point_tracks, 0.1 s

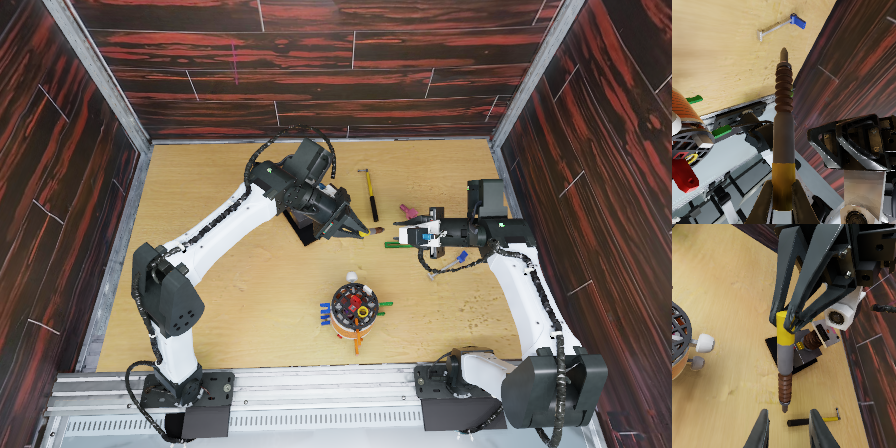R 133 16 785, -86 0 51, -3 -100 -5, 26. L 53 16 776, 79 46 39, 60 -70 -38, 14. Camera 936, 1 -50 -86
0: (457.2, 232.4, 0.724)
1: (399.0, 242.4, 0.786)
2: (398.7, 220.8, 0.784)
10: (314.6, 203.7, 0.728)
11: (366.8, 225.9, 0.769)
12: (356.5, 237.3, 0.782)

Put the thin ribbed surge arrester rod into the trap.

0: (462.2, 231.3, 0.716)
1: (403.9, 241.0, 0.783)
2: (404.7, 219.2, 0.785)
10: (318.6, 205.6, 0.707)
11: (368.0, 233.4, 0.752)
12: (361.6, 240.6, 0.757)
